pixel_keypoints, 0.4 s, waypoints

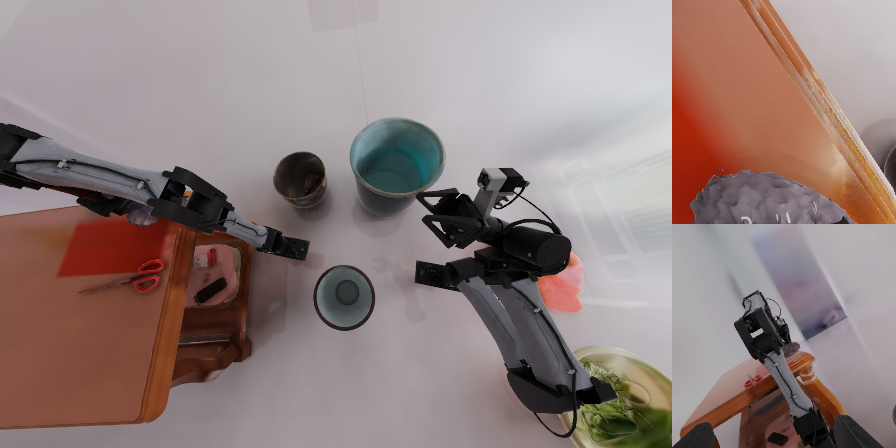R 177 -32 366, -94 -31 -14, 12 -70 71, 65. L -545 -62 517, -21 15 96, 48 -84 24, 35. Camera 916, -10 -30 -95

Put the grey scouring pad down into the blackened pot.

R641503500595499494586455505 L280406453316433447310443460
